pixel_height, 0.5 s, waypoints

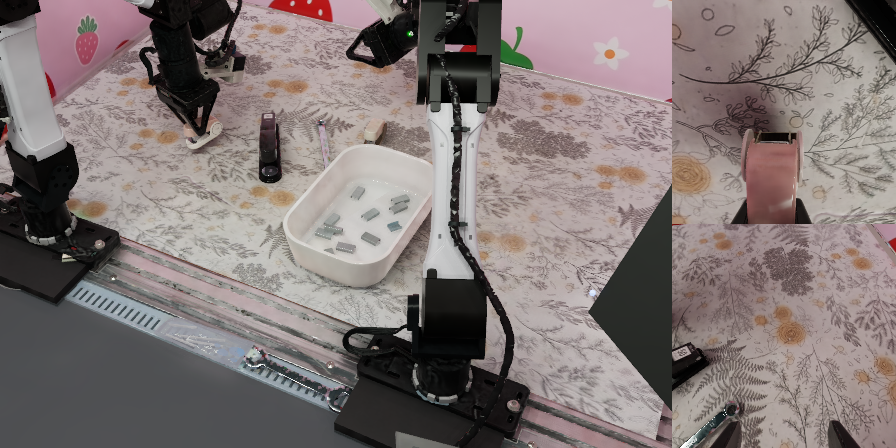R 33 655 1125, -69 55 48, 59 3 81, 49. L -244 741 1030, 6 100 5, 71 -1 -71, 22. Camera 795, -1 69 73, 100 2 0

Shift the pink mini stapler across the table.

R362047139500500500499 L205116052493436498490
